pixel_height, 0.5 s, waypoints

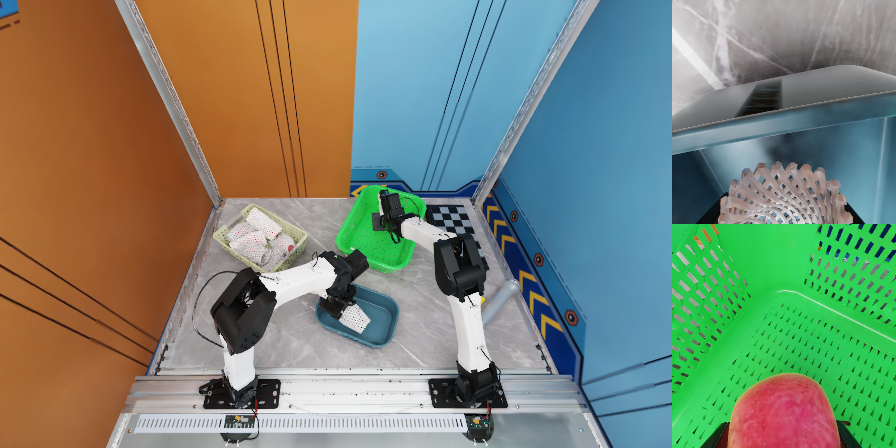R 176 821 719, -10 71 70, 99 0 14, 55. L 9 828 355, 7 100 -1, 55 -3 83, 55. Camera 879, 0 76 65, 100 0 0

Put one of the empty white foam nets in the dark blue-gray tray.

R381221045498503500526 L338311044499502504515
